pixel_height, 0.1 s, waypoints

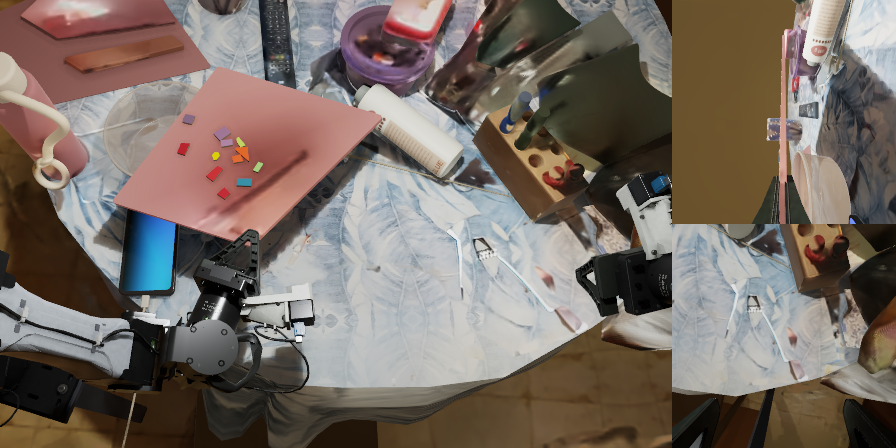R 394 653 219, -11 91 40, 97 1 25, 91. L -56 717 268, 32 9 94, 6 99 -12, 5. Camera 856, 7 92 38, 100 -8 0

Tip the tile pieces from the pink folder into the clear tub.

R618268203499499499501 L251227171491499479495
